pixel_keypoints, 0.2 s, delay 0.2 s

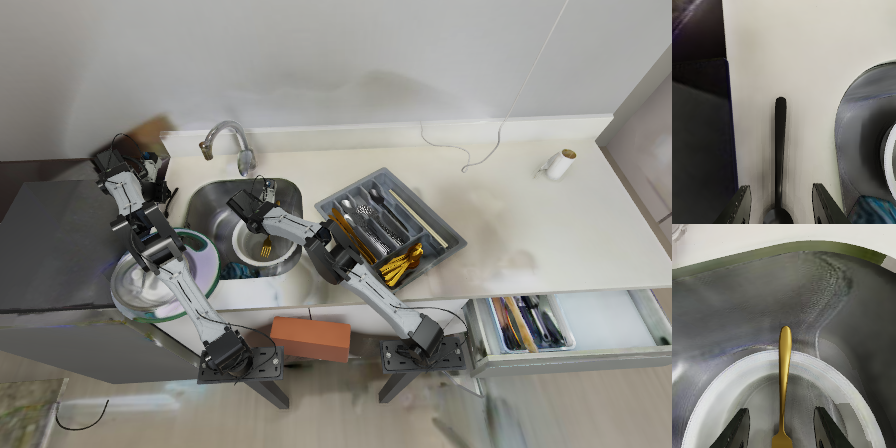R -221 -47 1162, 2 -24 97, 98 19 3, 42. L -546 -95 1094, 4 1 100, 100 4 -4, 40. Camera 1122, 0 -55 -84

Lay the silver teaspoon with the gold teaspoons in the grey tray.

R425495510425479508440483509 L305448501335455501320454500
